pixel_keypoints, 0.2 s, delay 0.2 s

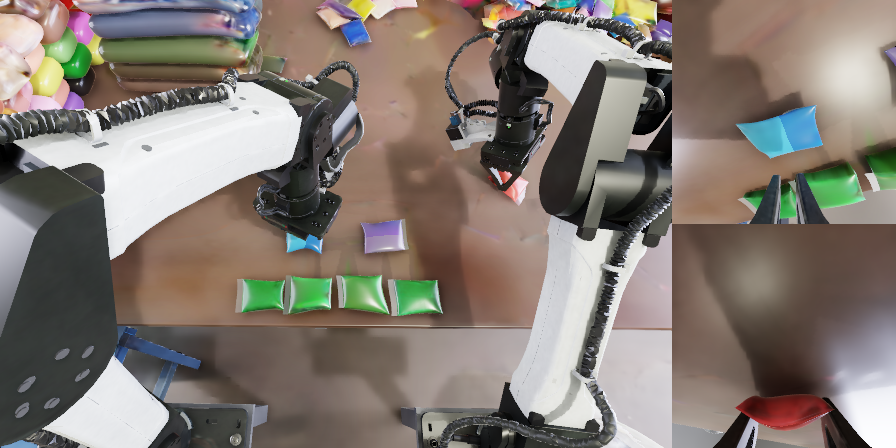R 306 -84 644, 25 64 73, 63 -68 38, 44. L -53 11 552, -3 46 89, 89 41 -18, 12. Camera 565, 0 -42 -91

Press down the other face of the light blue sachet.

R696323434667427461684396456 L463446501477513504462502503
